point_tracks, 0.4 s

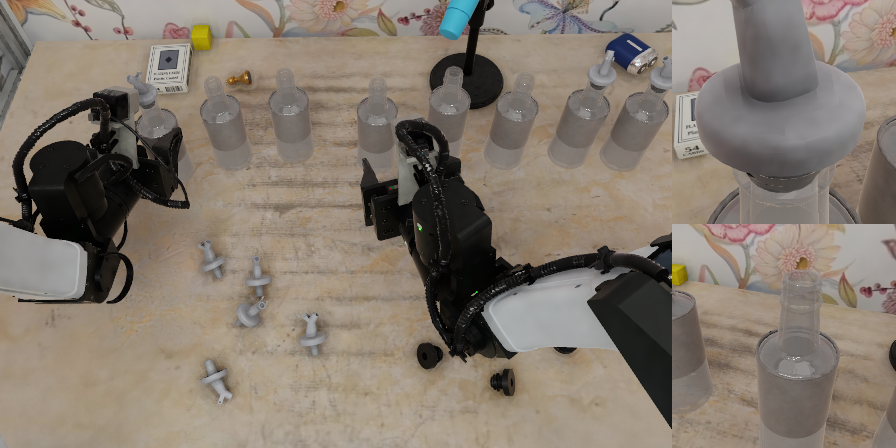R 72 -76 738, -24 -71 66, 96 -26 7, 68. L -234 -119 800, 25 -71 66, 97 19 -16, 52. Camera 705, -4 -52 -85
0: (429.9, 232.5, 0.658)
1: (360.6, 169.9, 0.734)
2: (430.8, 151.6, 0.741)
10: (111.8, 195.7, 0.721)
11: (182.5, 137.9, 0.795)
12: (131.3, 128.5, 0.806)

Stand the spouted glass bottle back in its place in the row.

0: (427.5, 231.9, 0.665)
1: (361.5, 167.0, 0.741)
2: (432.9, 152.0, 0.748)
10: (122.2, 168.7, 0.741)
11: (181.6, 107.8, 0.810)
12: (143.9, 101.5, 0.818)
